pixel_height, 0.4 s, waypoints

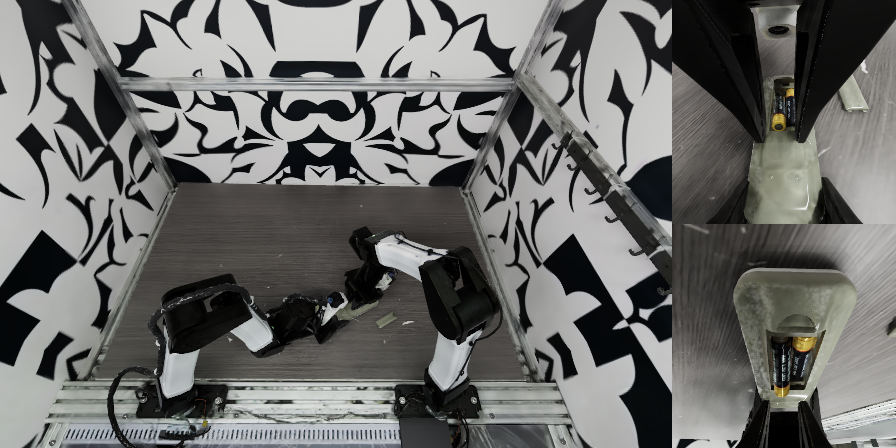R 59 827 374, -31 92 -21, 52 -2 -85, 20. L 25 859 352, 77 48 43, 48 0 -87, 50. Camera 871, 1 78 62, 100 -1 0

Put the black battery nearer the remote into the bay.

R352301051505503496495 L340315012500500500489
